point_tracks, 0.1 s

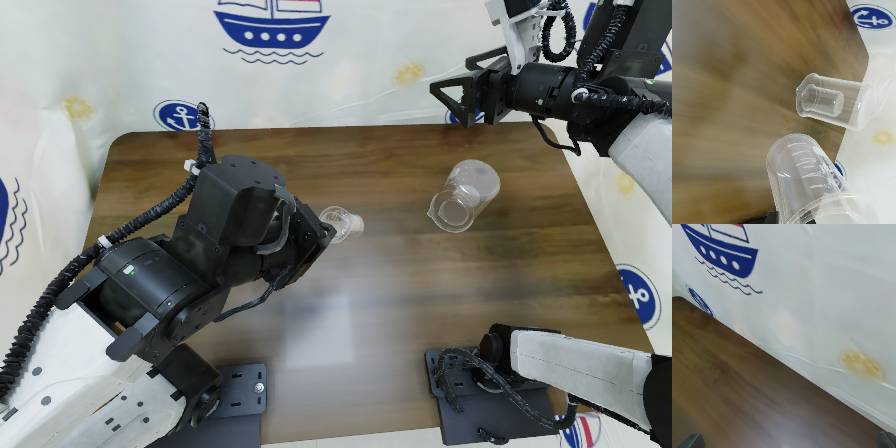R 172 -213 484, -67 -42 61, 72 -57 40, 85. L -14 14 461, 57 -13 81, 56 -67 -49, 11. Camera 607, 5 -44 -90
0: (544.1, 90.5, 0.411)
1: (434.3, 90.8, 0.463)
2: (476.6, 61.5, 0.505)
10: (259.5, 250.8, 0.363)
11: (331.8, 226.6, 0.453)
12: (319.7, 241.3, 0.468)

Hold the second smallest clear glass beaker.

0: (529.7, 107.4, 0.415)
1: (420.4, 107.5, 0.450)
2: (456.8, 59.1, 0.482)
10: (270.1, 246.4, 0.365)
11: (339.4, 215.4, 0.451)
12: (332.5, 225.5, 0.463)
